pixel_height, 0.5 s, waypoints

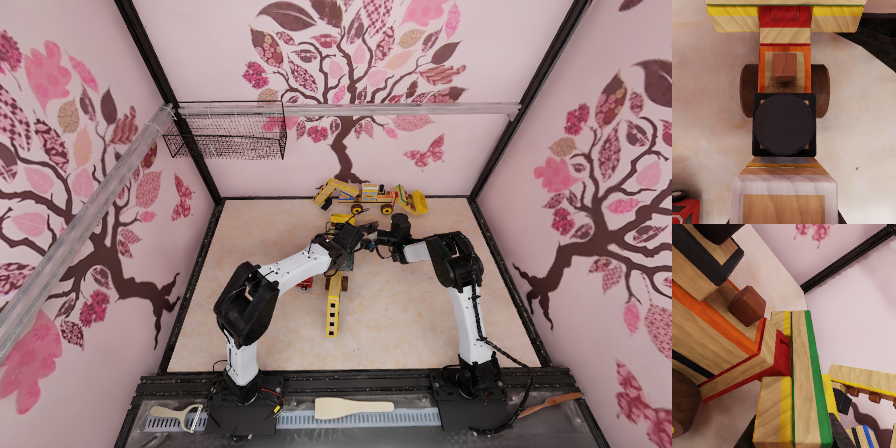R 62 808 617, -94 14 30, 6 -82 57, 31. L 7 787 485, 5 87 49, 100 0 -9, 31. Camera 887, 0 77 63, 100 0 0

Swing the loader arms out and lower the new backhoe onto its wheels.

R354232080499502500487 L339261092498501502486
